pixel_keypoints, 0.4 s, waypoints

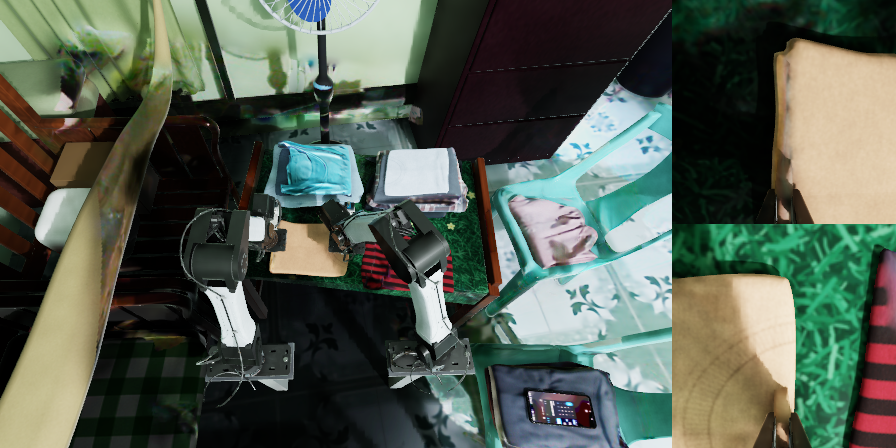R 36 66 1102, 5 19 98, 100 6 -6, 9. L -189 59 1104, 2 19 98, 100 7 -4, 9. Camera 1029, 0 -48 -88

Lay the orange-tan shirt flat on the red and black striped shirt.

R520512423516522432522523432 L437508423448519433442519432
